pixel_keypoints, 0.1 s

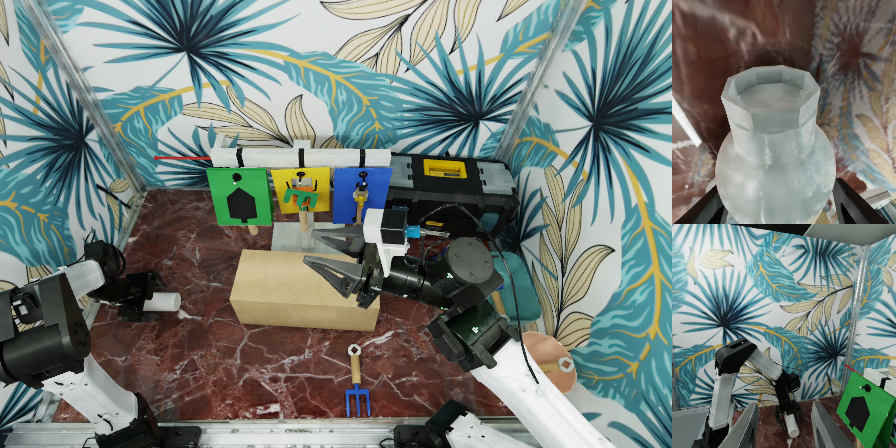R -26 33 487, -95 -31 -5, 22 -79 58, 40. L -462 200 940, 24 37 90, 1 -92 38, 76. Camera 896, 2 -62 -78

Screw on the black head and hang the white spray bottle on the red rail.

R564576500475562503486512497 L289601499328587501320647496
